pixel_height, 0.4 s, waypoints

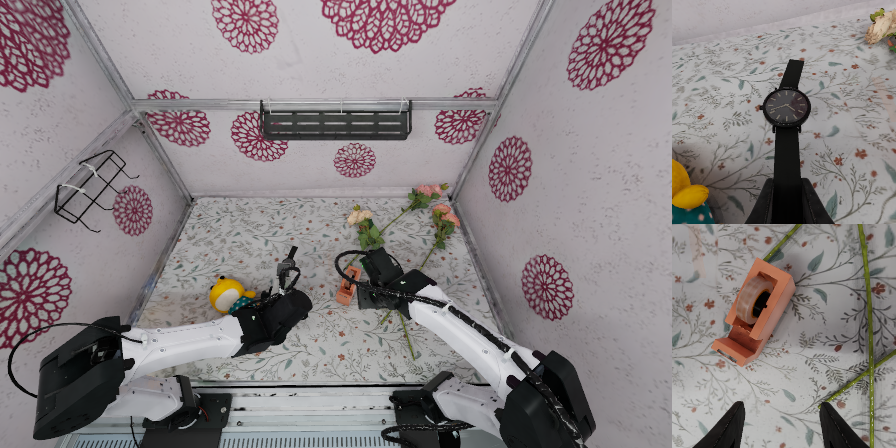R 94 685 312, -17 91 37, 98 14 11, 54. L -148 685 340, -5 51 86, 99 13 -2, 18. Camera 797, 0 77 64, 100 0 0

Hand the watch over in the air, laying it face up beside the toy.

R387300104521498494492 L281286111499476498482
